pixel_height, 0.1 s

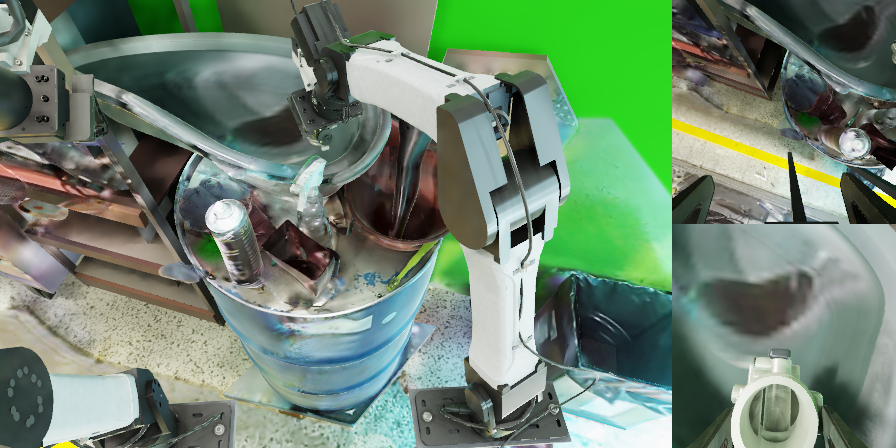R -32 525 575, -20 82 53, 90 -6 43, 60. L -315 343 359, -4 86 50, 100 1 6, 92. Camera 715, -1 83 55, 100 1 0

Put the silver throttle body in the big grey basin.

R296098203509496509459 L059127372
